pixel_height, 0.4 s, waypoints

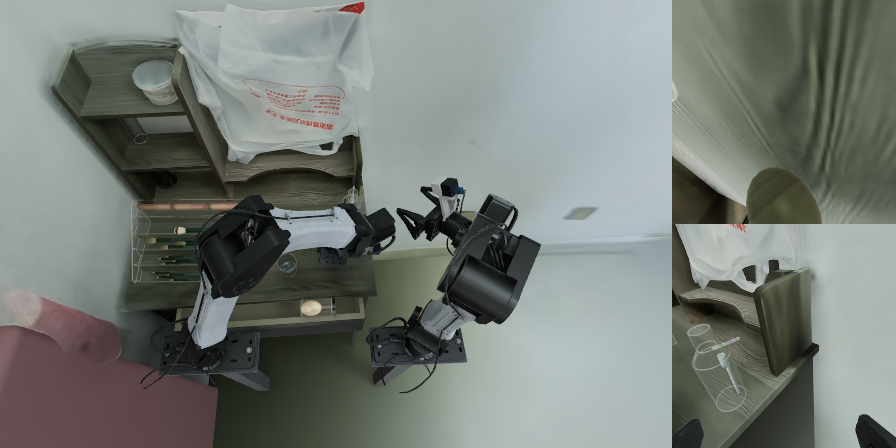R 193 744 465, -72 17 67, 69 12 71, 93. L -20 834 401, -33 84 43, -14 41 -90, 14. Camera 858, 1 88 48, 100 -1 0

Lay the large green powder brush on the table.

R414201114500500500501 L323244021497498501496
